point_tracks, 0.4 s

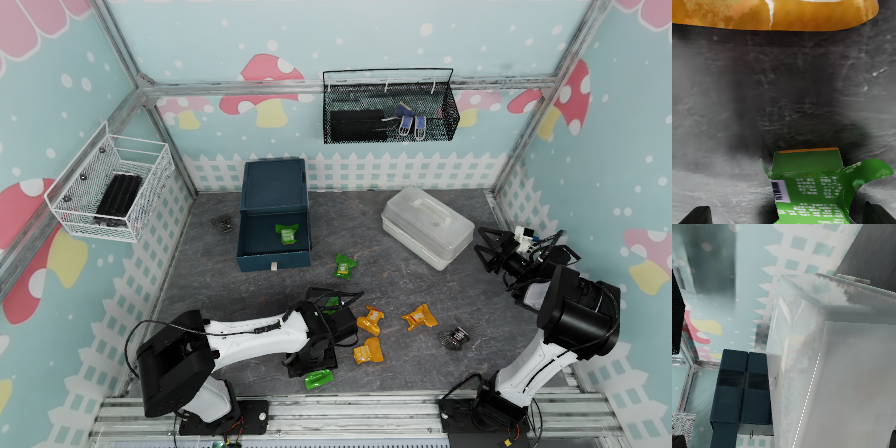R 414 46 912, -58 -57 58, 21 58 79, 90. L -62 355 802, -6 65 76, 98 -11 18, 69. Camera 883, 0 -63 -78
0: (519.8, 267.7, 0.842)
1: (484.2, 229.4, 0.868)
2: (478.6, 250.2, 0.955)
10: (311.5, 349.1, 0.711)
11: (328.6, 362.6, 0.810)
12: (293.6, 369.3, 0.794)

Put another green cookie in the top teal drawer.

0: (519.8, 267.7, 0.842)
1: (484.1, 229.4, 0.868)
2: (478.6, 250.3, 0.955)
10: (314.8, 349.4, 0.728)
11: (333.8, 361.2, 0.826)
12: (299.7, 367.5, 0.816)
